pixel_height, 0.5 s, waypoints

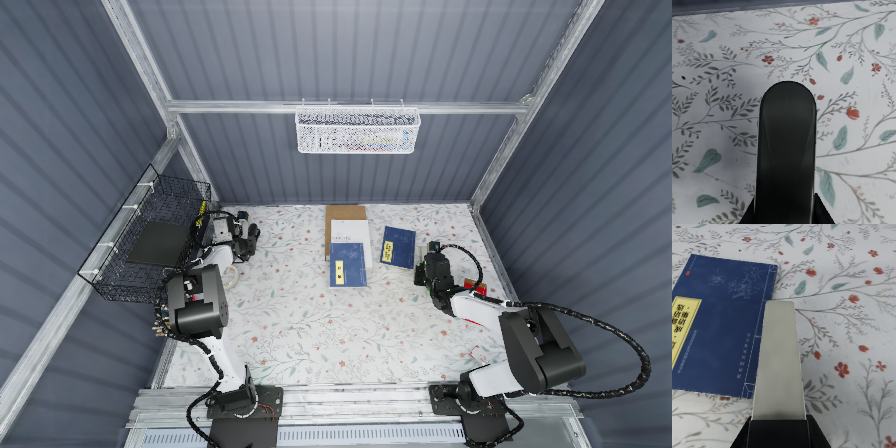R 307 833 482, 10 62 78, 99 -2 -12, 24. L -322 827 586, 7 73 68, 99 0 -10, 28. Camera 913, 0 78 63, 100 0 0

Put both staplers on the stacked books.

R426266084502501501495 L250242083501500500495
